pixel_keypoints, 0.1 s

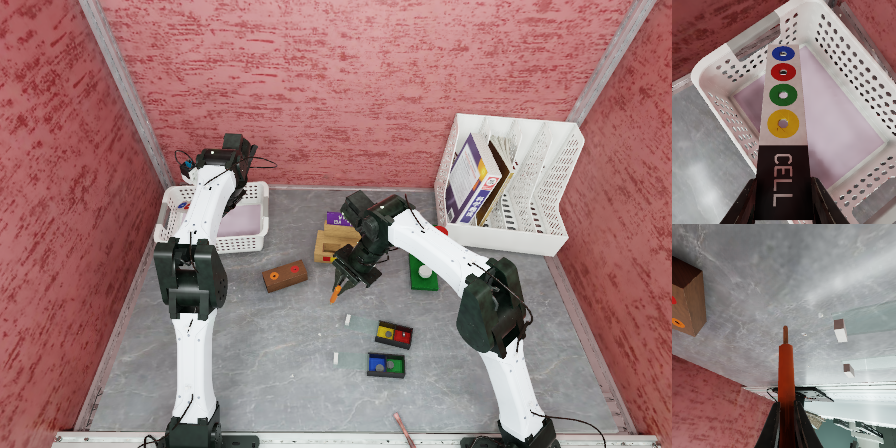R 8 148 863, -49 72 50, 72 65 -24, 12. L -307 -37 959, -48 32 81, 51 -66 56, 38. Camera 884, 2 -64 -77

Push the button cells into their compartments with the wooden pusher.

R531542497499591496505600499 L389448526382474513376480536
